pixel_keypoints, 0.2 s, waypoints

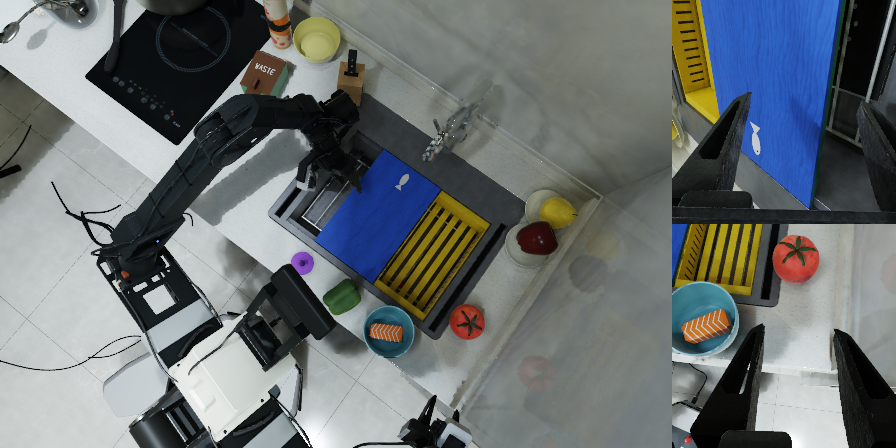R 190 329 842, 41 -54 73, 85 52 -9, 39. L 33 -94 1114, 46 66 59, -57 -28 77, 63. Camera 1320, 0 -19 -98

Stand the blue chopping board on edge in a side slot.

R588863500591761501622791500 L490385502503436504525448499
